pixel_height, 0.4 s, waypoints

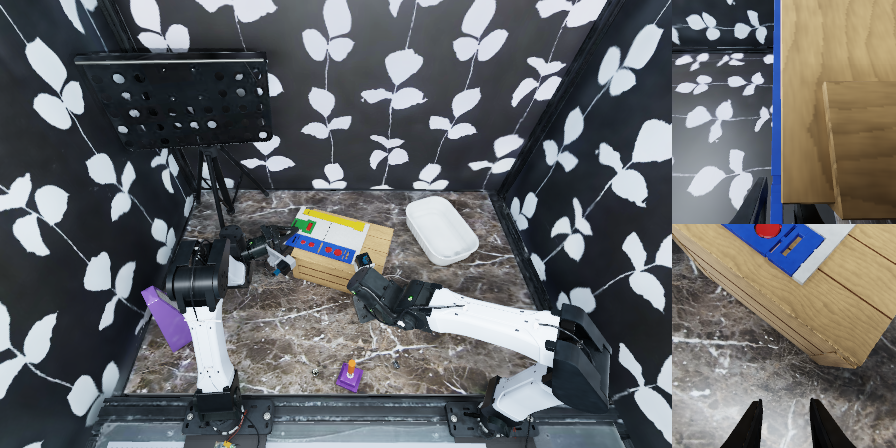R 81 739 362, -21 81 55, 94 0 35, 36. L -117 749 572, 88 1 47, 0 100 -2, 18. Camera 871, 1 78 63, 100 -1 0

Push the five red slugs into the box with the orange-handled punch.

R366330156503444502508 L294232124500499500482
